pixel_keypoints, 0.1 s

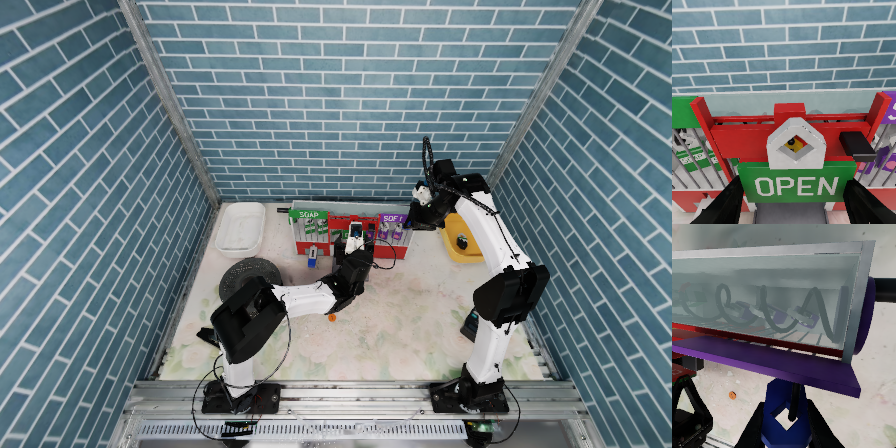R 228 7 850, -34 38 86, 94 17 29, 27. L 55 40 860, 6 -67 74, 100 5 -3, 71. Camera 893, 1 -64 -77

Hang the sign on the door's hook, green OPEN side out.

R601476501573500506578502496 L517567507525522507509521505
